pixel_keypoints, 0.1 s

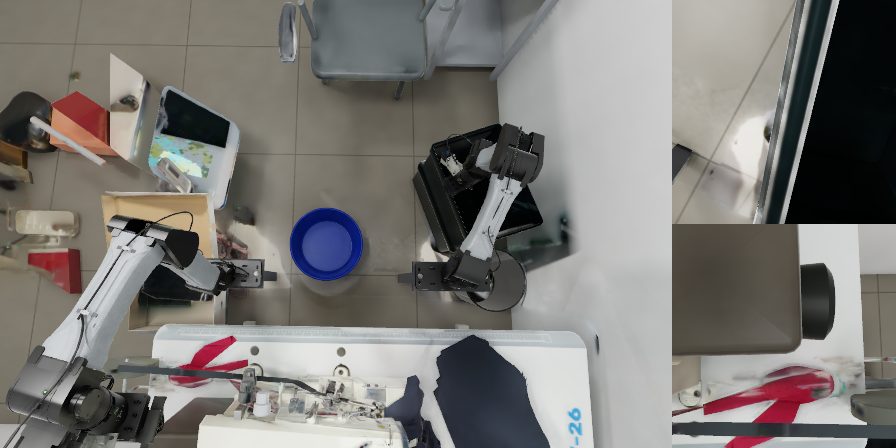R -360 354 623, -3 61 79, -100 -4 -1, 92. L 428 -140 1285, -5 14 99, 88 -47 11, 60. Camera 1705, 0 -16 -99

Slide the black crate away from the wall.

R265778500 L629441510630448509603465507
